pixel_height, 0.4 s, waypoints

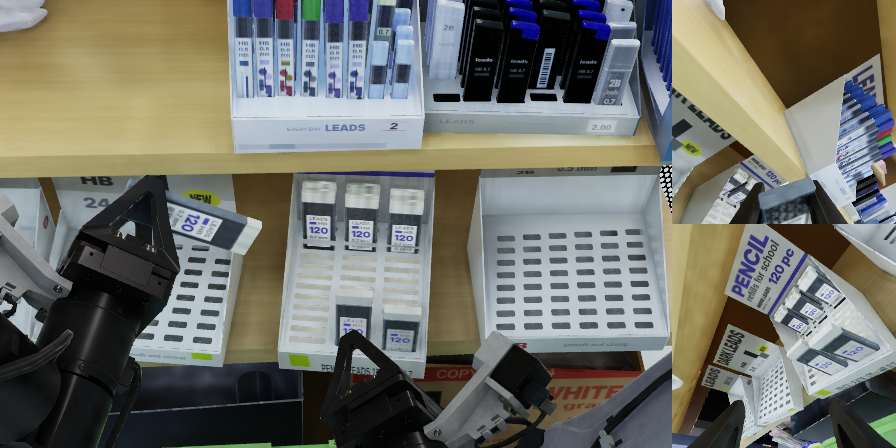R 36 594 387, -23 13 96, 52 85 1, 62. L -135 463 435, 19 -12 98, 47 -86 -19, 32. Camera 717, 1 74 67, 100 -1 0

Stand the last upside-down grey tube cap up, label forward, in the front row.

R370331164487499585501 L247241206493510491496
